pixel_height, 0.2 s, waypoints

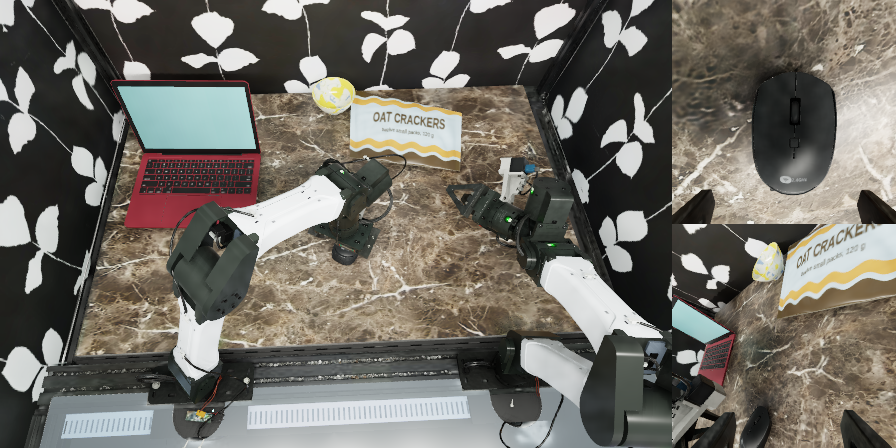R 256 712 431, -58 39 72, 65 75 11, 65. L 20 799 367, 3 100 8, 90 1 -43, 86. Camera 858, 0 89 46, 100 0 0

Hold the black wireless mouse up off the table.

R460195147500500500499 L347241045500501500499
